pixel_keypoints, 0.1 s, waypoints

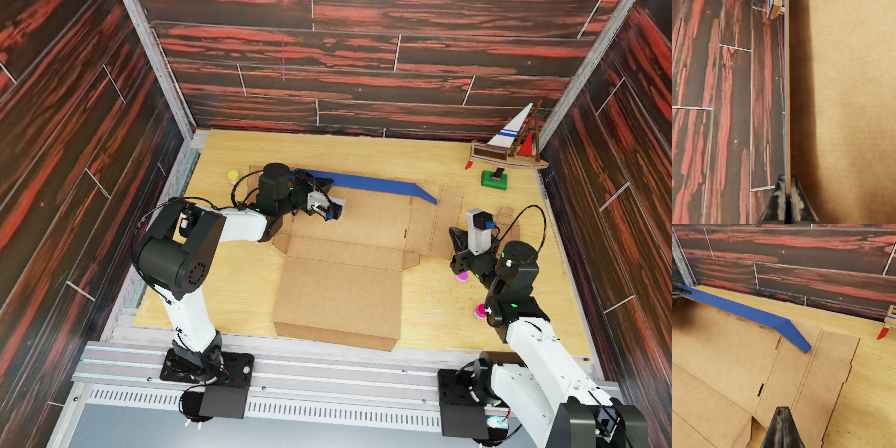R 269 19 833, -37 -62 70, 93 -30 22, 0. L -17 -107 935, 72 -38 58, -8 78 62, 2. Camera 883, 1 -55 -84

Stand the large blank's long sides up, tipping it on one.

R652567495613513493621508492 L456450479492416462493410464
